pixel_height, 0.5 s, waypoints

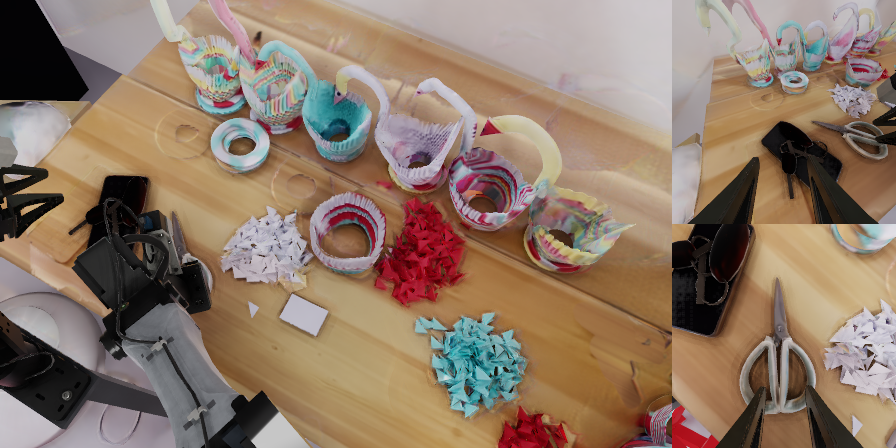R -232 736 239, -8 86 50, 97 -5 24, 40. L -421 653 356, 71 46 53, 60 -1 -80, 50. Camera 778, 0 91 41, 100 0 0

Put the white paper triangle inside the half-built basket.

R198293095496494501501 L047188125500500500501
